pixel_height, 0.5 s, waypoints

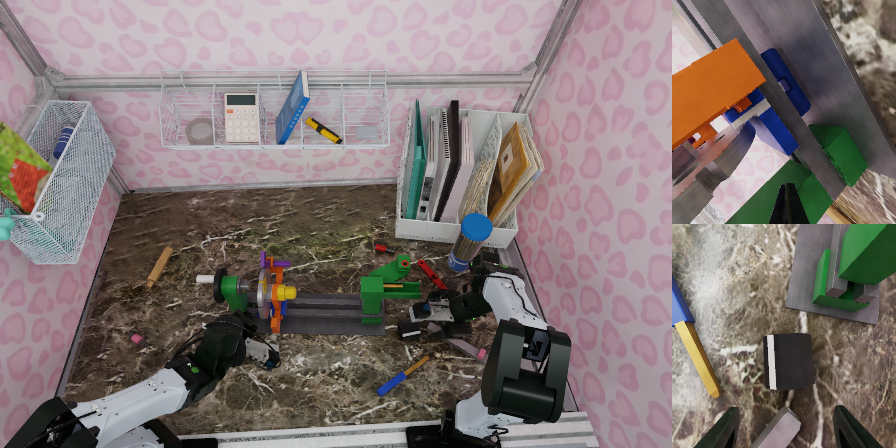R 220 907 345, -55 84 1, -13 -9 99, 63. L -211 903 362, 16 57 80, -58 71 -40, 0. Camera 979, 0 82 57, 100 0 0

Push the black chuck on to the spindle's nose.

R428323072500500500501 L248319066498503502500
